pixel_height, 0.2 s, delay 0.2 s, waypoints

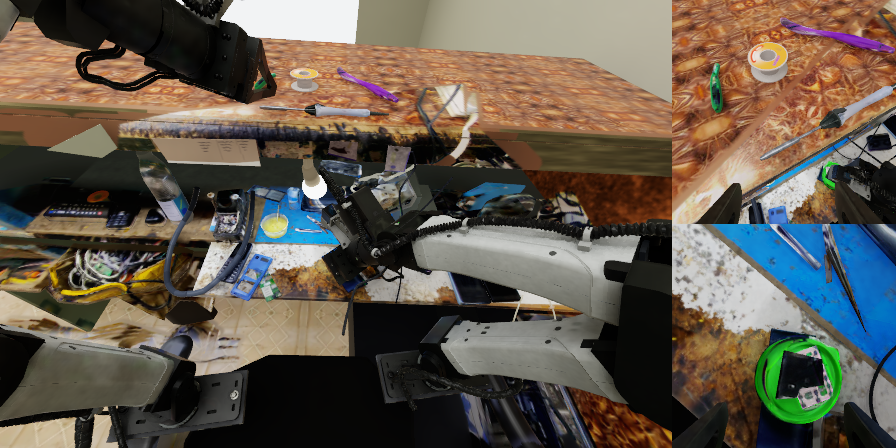R 43 489 325, -29 86 42, 77 -6 64, 76. L -111 140 379, 39 59 71, 88 0 -48, 60. Camera 553, 4 75 66, 100 -5 0

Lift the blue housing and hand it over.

R340271065511462518502 L231168319497493501499
